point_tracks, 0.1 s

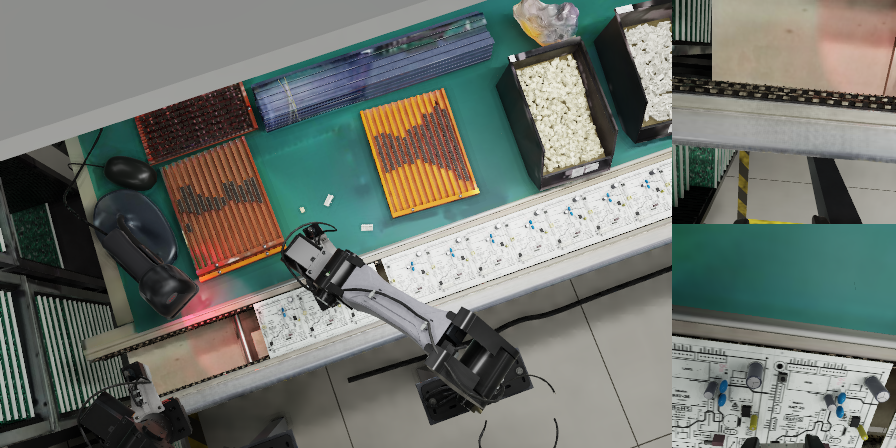R 8 112 1276, 2 10 99, 88 -47 3, 23. L -301 340 1191, -7 4 100, 91 -41 8, 30. Camera 1337, 0 -19 -98
0: (339.0, 281.8, 1.157)
1: (330.0, 288.4, 1.276)
2: (349.9, 277.6, 1.277)
10: (152.1, 434.7, 1.072)
11: (179.0, 409.9, 1.193)
12: (152.8, 422.1, 1.189)

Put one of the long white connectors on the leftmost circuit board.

0: (348.6, 303.9, 1.146)
1: (331.6, 288.9, 1.263)
2: (350.3, 280.8, 1.264)
10: (152.0, 434.7, 1.072)
11: (179.1, 409.9, 1.193)
12: (152.8, 422.1, 1.189)
